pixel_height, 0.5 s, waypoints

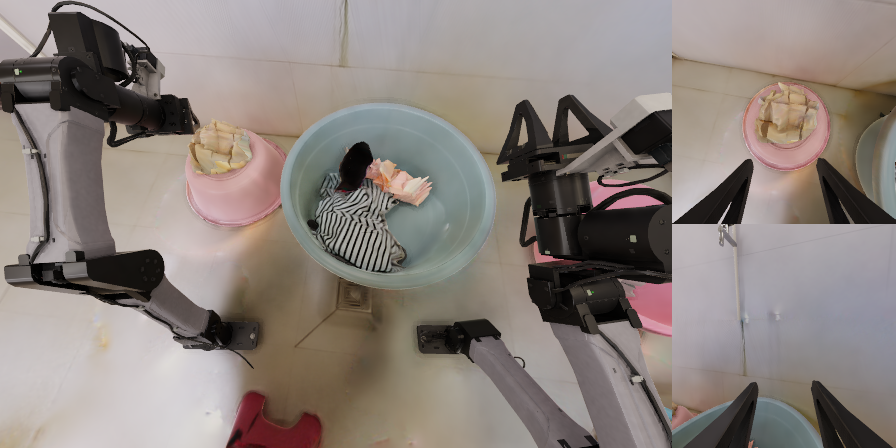R 278 236 257, -11 -33 94, 99 1 12, 57. L -356 401 401, -4 82 57, 100 0 7, 68. Camera 728, -1 93 37, 100 1 0

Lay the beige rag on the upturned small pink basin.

R546108493500500500501 L164115372512500500500
